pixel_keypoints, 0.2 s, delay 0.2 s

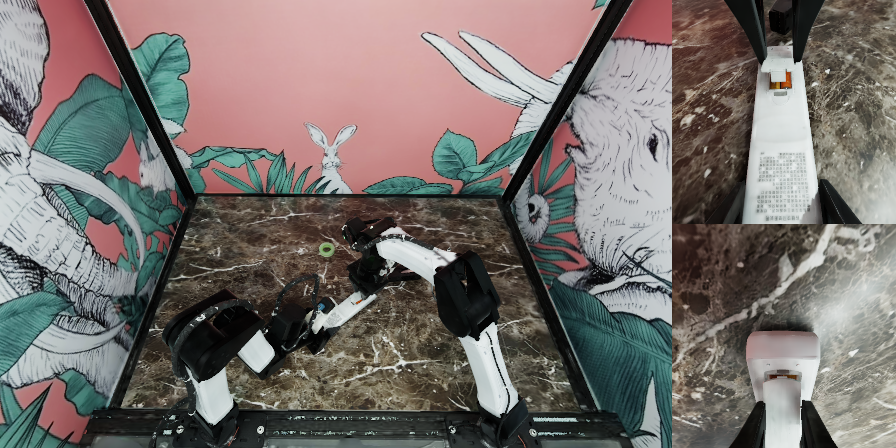R 72 193 949, -13 70 70, 63 60 -49, 23. L -17 269 927, 65 -8 75, 63 61 -48, 48. Camera 903, 0 -63 -77

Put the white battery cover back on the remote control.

R534561494521593493528606499 L462668504496653516490643494
